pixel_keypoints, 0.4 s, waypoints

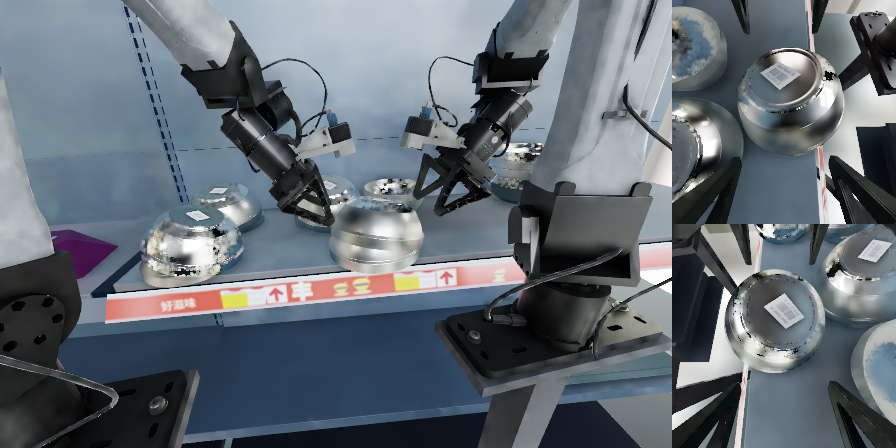R 158 -41 471, -60 76 25, -8 -37 93, 91. L -17 -24 457, 67 68 31, 8 35 -93, 91. Camera 244, -5 -91 -41

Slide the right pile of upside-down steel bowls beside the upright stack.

R627426553596524510571499528 L441427547495518510491494525
